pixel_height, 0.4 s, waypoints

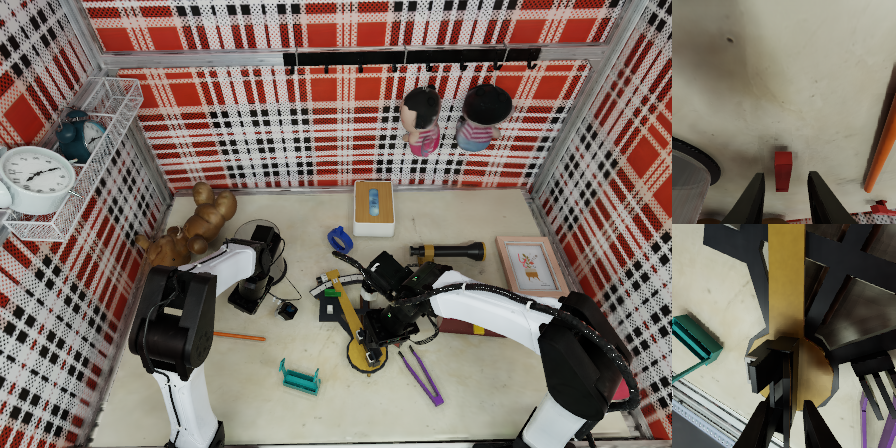R 75 807 346, -33 94 -5, 88 32 34, 26. L -226 863 469, -27 96 10, -40 -2 -92, 29. Camera 898, -1 77 64, 100 1 0

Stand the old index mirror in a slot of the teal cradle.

R376341091500500500501 L246310060485482466501
